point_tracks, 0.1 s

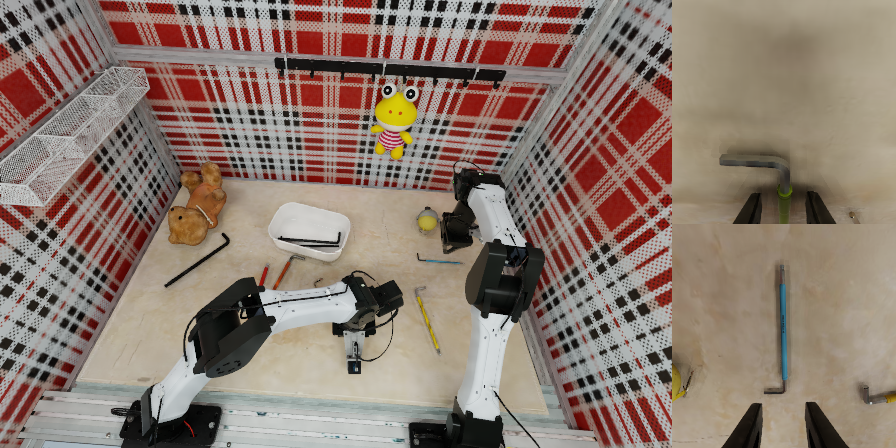R 323 63 875, -3 63 78, -8 78 -63, 31. L 40 271 795, -3 48 88, -100 -1 -3, 28. Camera 802, 3 -63 -78
0: (461.8, 219.4, 0.782)
1: (445.9, 238.7, 0.891)
2: (448.6, 253.1, 0.859)
10: (355.1, 317.5, 0.689)
11: (342.0, 327.0, 0.794)
12: (360.3, 327.0, 0.795)

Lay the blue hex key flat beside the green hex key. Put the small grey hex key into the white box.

0: (462.0, 219.6, 0.781)
1: (446.1, 238.9, 0.891)
2: (448.8, 253.3, 0.859)
10: (355.4, 312.5, 0.666)
11: (341.4, 323.2, 0.770)
12: (361.0, 323.1, 0.772)
